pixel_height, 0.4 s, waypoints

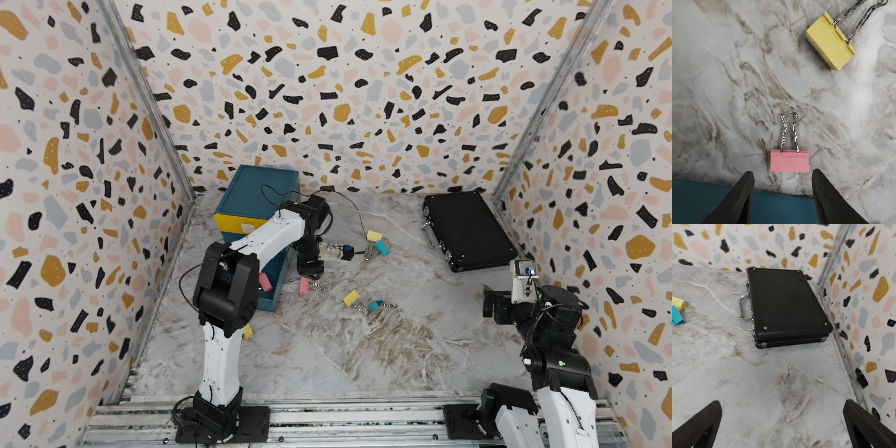R 417 664 385, 13 46 88, 98 -16 -5, 89. L -35 785 509, 17 99 3, 1 3 -100, 42. Camera 874, 2 75 66, 100 -3 0

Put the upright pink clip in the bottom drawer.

R507289210500500500500 L317274072497500504499
